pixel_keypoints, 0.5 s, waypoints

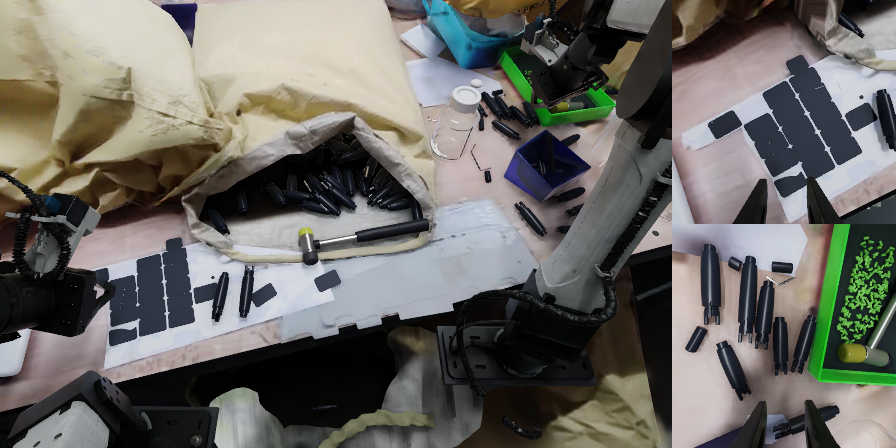R 394 -237 717, 7 16 98, 91 -40 1, 27. L -310 85 487, 8 6 99, 98 16 -9, 28. Camera 553, 1 -55 -84

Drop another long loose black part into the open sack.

R734273528690332522710319523 L174618500281603500243592500
